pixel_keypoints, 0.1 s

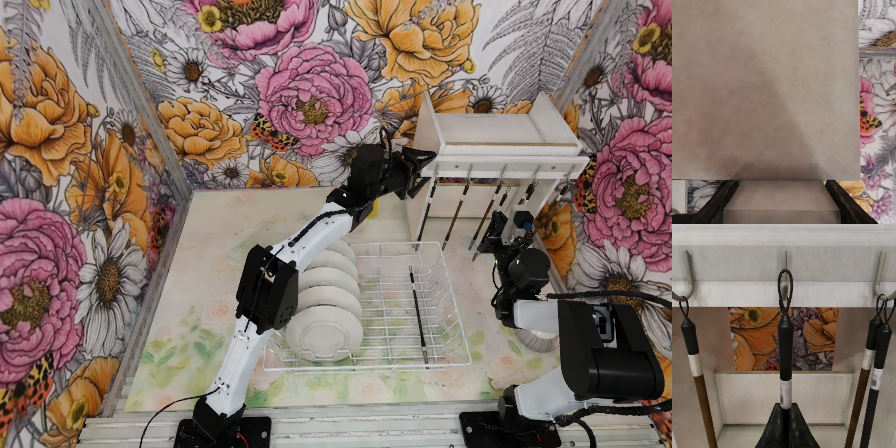R 393 -21 844, 2 -85 52, 100 1 -2, 6. L 219 -137 817, 89 -34 30, 0 -66 -75, 59. Camera 868, -1 -65 -76

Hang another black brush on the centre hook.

R671549505654482505662483505 L549437500594396506590429495
